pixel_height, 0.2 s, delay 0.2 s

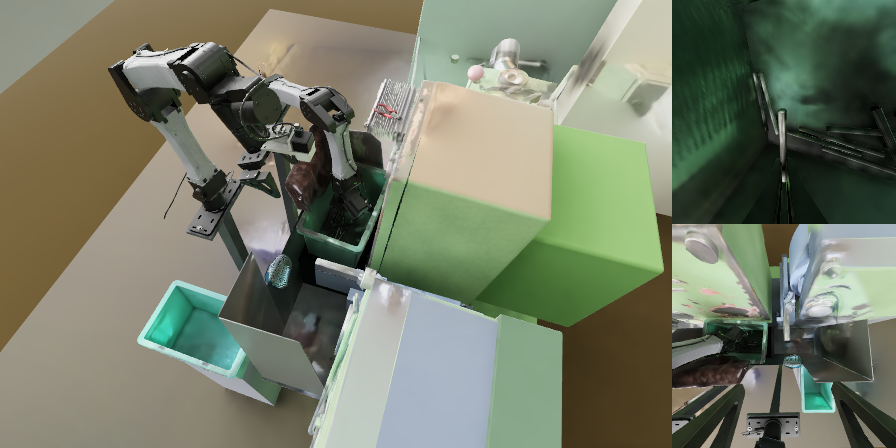R -110 595 493, 44 88 -16, -32 -1 -95, 92. L 20 1138 821, 3 91 41, -40 39 -83, 6. Camera 1200, -1 85 53, 100 1 0

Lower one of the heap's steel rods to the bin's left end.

R284175605 L345199037509489484494
